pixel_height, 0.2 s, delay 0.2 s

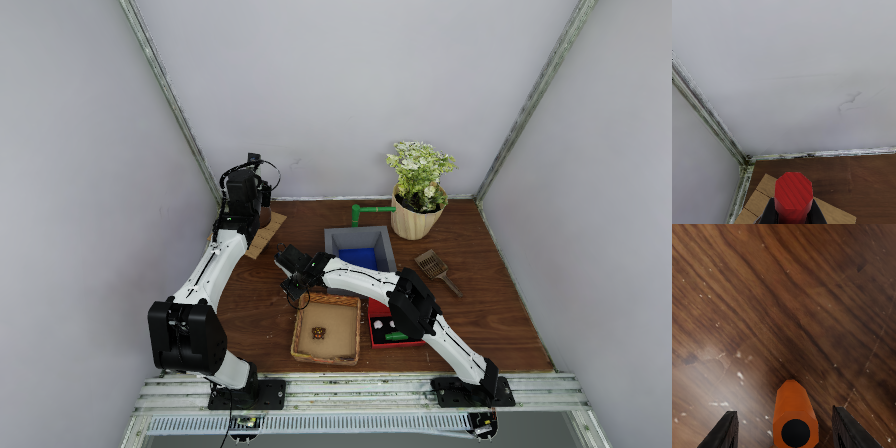R -141 815 426, -35 89 31, 68 1 73, 61. L -249 526 617, -16 25 95, 96 27 9, 17. Camera 873, -1 76 65, 100 1 0

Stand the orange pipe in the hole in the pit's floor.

R295282062503502500501 L254181348500500500483
